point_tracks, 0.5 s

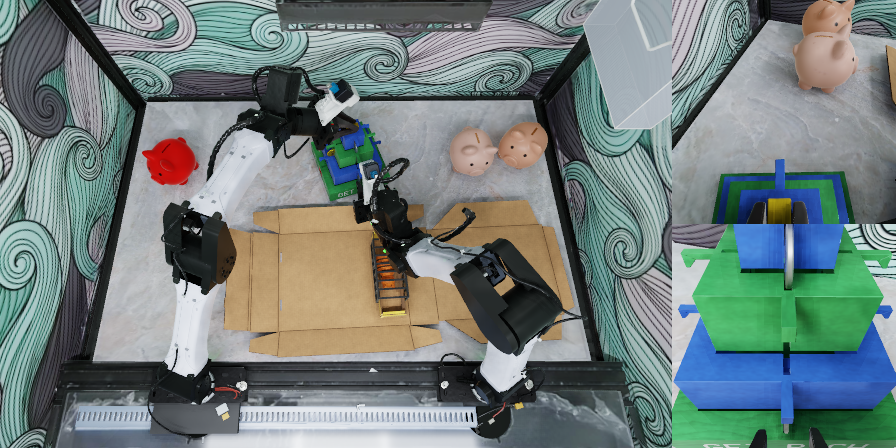R 66 -95 904, -29 -66 69, 95 -30 11, 20. L 33 -217 838, 84 -9 53, 32 88 -35, 12. Camera 893, 0 -35 -94
0: (382.5, 216.9, 0.821)
1: (355.9, 186.5, 0.901)
2: (371.6, 181.8, 0.906)
10: (302.7, 123.5, 0.774)
11: (353.2, 131.9, 0.832)
12: (348.4, 120.4, 0.844)

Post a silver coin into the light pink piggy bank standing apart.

0: (378.5, 214.5, 0.840)
1: (353.0, 184.5, 0.920)
2: (368.7, 179.9, 0.924)
10: (302.7, 123.5, 0.774)
11: (352.3, 129.7, 0.835)
12: (349.3, 122.5, 0.842)
